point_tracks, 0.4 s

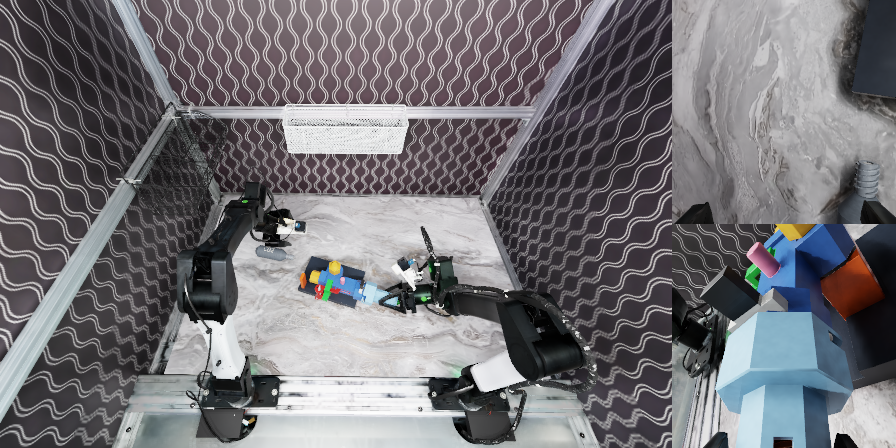R 142 220 827, -95 16 25, 22 -16 96, 49. L -156 29 937, 47 25 85, -9 97 -24, 74. Camera 890, 0 -62 -79
0: (425.8, 294.1, 0.798)
1: (383.2, 303.3, 0.794)
2: (384.5, 293.5, 0.861)
10: (265.0, 223.4, 0.835)
11: (287.5, 246.4, 0.925)
12: (291.2, 219.0, 0.948)

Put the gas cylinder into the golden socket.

0: (425.8, 294.1, 0.798)
1: (383.1, 303.5, 0.793)
2: (384.5, 293.3, 0.862)
10: (253.6, 224.8, 0.868)
11: (272.2, 254.2, 0.938)
12: (279.5, 230.9, 0.980)
